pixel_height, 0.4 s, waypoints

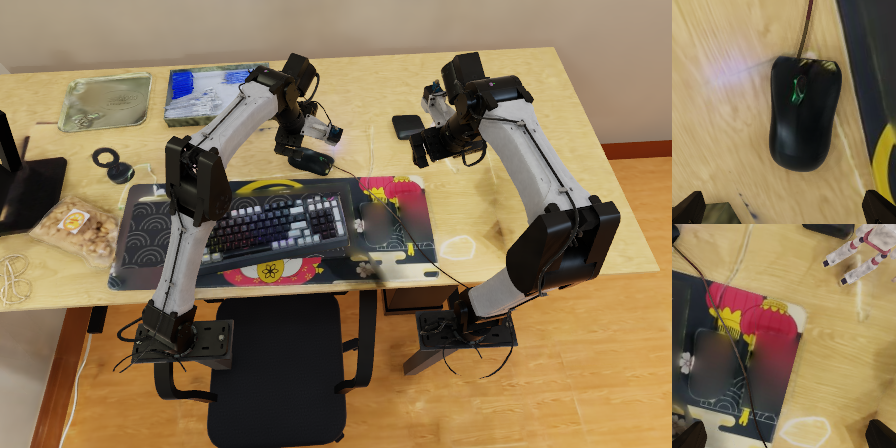R 208 649 499, -9 95 31, 95 -1 31, 94. L -92 758 628, 14 96 25, -29 29 -91, 95. Camera 862, -1 89 46, 100 1 0

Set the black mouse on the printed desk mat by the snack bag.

R442155221501503499501 L304143096497502502500
